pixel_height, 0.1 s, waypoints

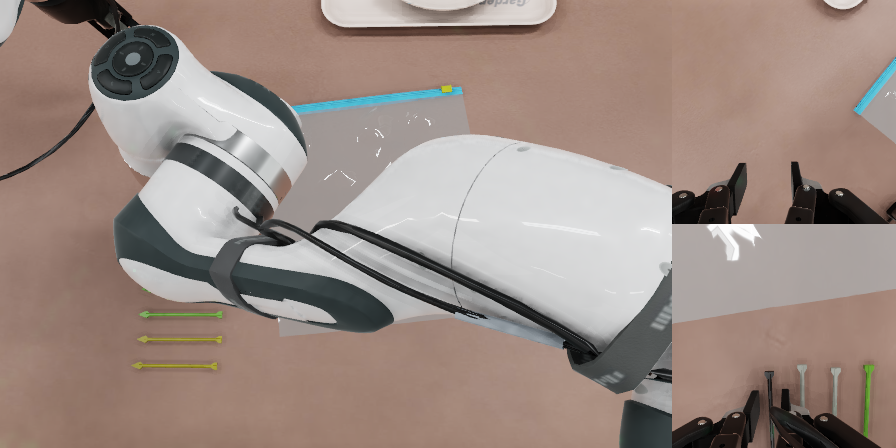R -178 848 328, -4 100 2, -1 2 -100, 22. L -252 739 507, 17 97 19, 74 0 -67, 40. Camera 865, -2 94 35, 100 2 0

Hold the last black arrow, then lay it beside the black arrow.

R224206063501480499501 L130035126500500500499
